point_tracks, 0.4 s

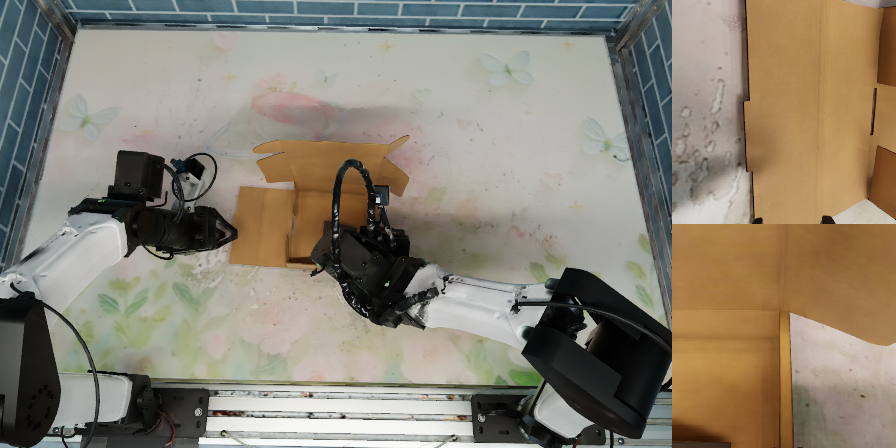R 67 7 844, 7 -48 88, 100 4 -6, 6. L -186 18 843, 55 10 83, 83 -16 -53, 25. Camera 839, 0 -36 -93
0: (375.8, 267.4, 0.739)
1: (368.0, 227.7, 0.845)
2: (383.7, 228.4, 0.843)
10: (166.5, 228.1, 0.743)
11: (235.3, 232.8, 0.831)
12: (216.3, 236.8, 0.855)

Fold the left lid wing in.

0: (376.0, 267.3, 0.739)
1: (369.6, 227.7, 0.845)
2: (382.3, 228.3, 0.844)
10: (167.6, 221.0, 0.758)
11: (233.9, 229.6, 0.847)
12: (214.3, 233.4, 0.870)
